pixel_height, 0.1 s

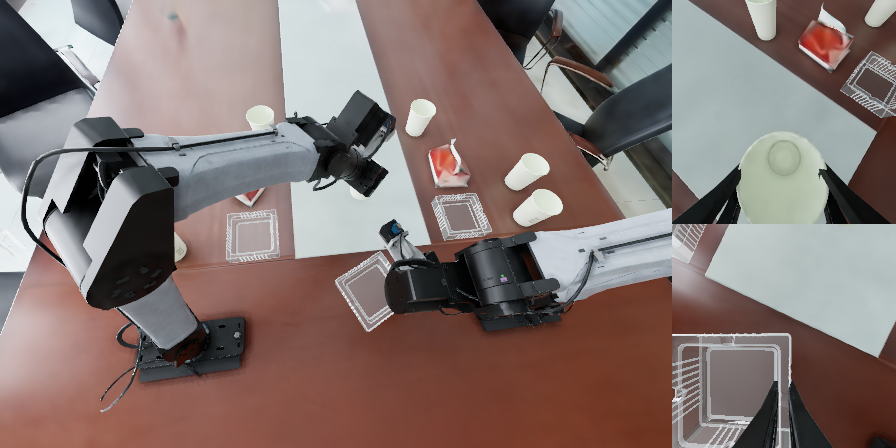R 152 517 143, -25 90 35, 83 2 55, 12. L 96 473 367, 43 78 45, 72 0 -69, 69. Camera 597, 6 89 44, 100 -6 0

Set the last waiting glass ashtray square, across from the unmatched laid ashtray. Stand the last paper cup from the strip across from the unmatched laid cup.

R408262095500500498488 L350168133503488498498
